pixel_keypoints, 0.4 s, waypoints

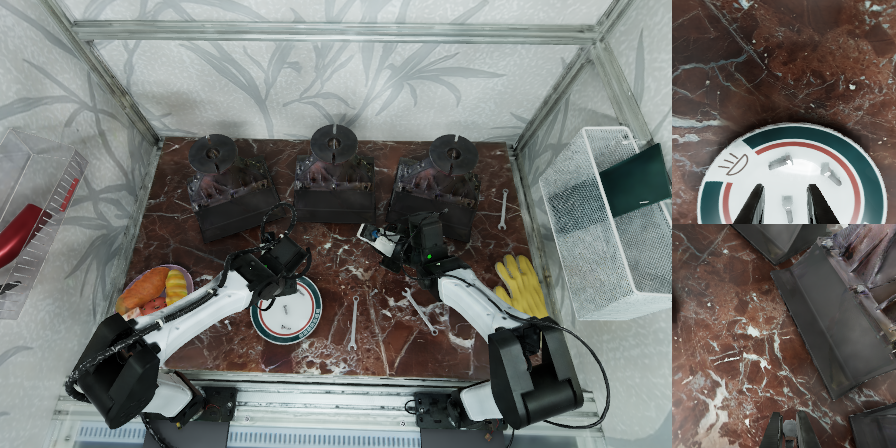R 92 42 888, -61 -19 77, 43 -90 11, 10. L -142 143 883, -2 15 99, 99 -14 4, 27. Camera 927, -1 -43 -90

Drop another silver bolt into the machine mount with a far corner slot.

R565509523529477508534468505 L436593486456598484434607483
